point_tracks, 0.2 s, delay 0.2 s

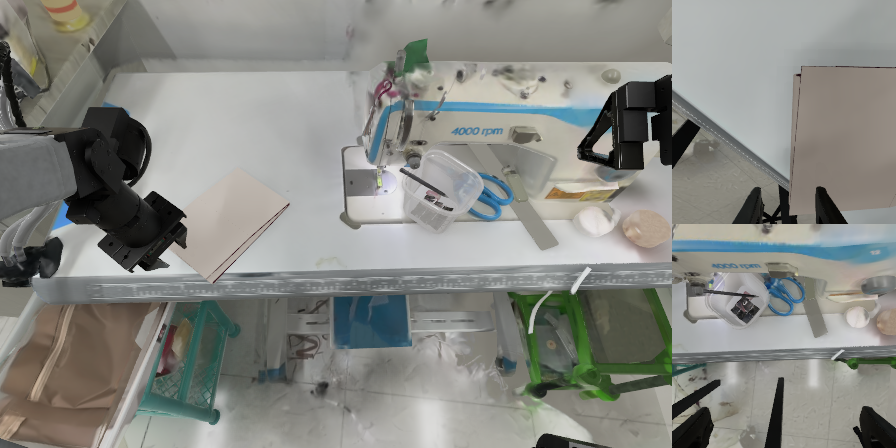R 282 -68 347, -2 6 100, 100 1 2, 93. L -252 44 572, 6 44 90, 58 -75 32, 35. Camera 566, 2 -51 -86
0: (804.2, 98.8, 0.227)
1: (579.5, 149.7, 0.346)
2: (699.2, 151.0, 0.348)
10: (126.9, 217.2, 0.465)
11: (183.9, 239.4, 0.581)
12: (158.0, 266.9, 0.563)

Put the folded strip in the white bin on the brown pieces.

0: (804.3, 98.8, 0.227)
1: (579.5, 149.7, 0.345)
2: (699.2, 151.0, 0.348)
10: (135.2, 223.5, 0.487)
11: (191.2, 240.1, 0.604)
12: (166.1, 267.2, 0.589)
